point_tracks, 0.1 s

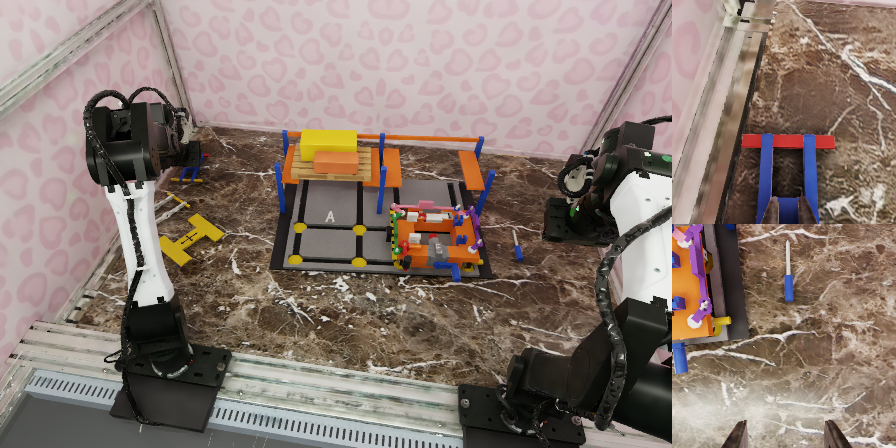R 386 21 711, 7 31 95, 99 11 -11, 42. L -397 -182 1124, 1 -5 100, 100 2 -1, 11. Camera 746, 0 -67 -74
0: (596.8, 212.9, 0.598)
1: (541.3, 234.3, 0.715)
2: (578.7, 238.5, 0.708)
10: (172.3, 151.6, 1.004)
11: (196.0, 157.4, 1.124)
12: (184.6, 157.2, 1.124)

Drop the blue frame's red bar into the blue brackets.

0: (595.4, 211.9, 0.598)
1: (539.2, 233.4, 0.715)
2: (578.1, 237.4, 0.709)
10: (172.1, 150.9, 1.003)
11: (193.8, 156.8, 1.122)
12: (186.5, 156.6, 1.123)
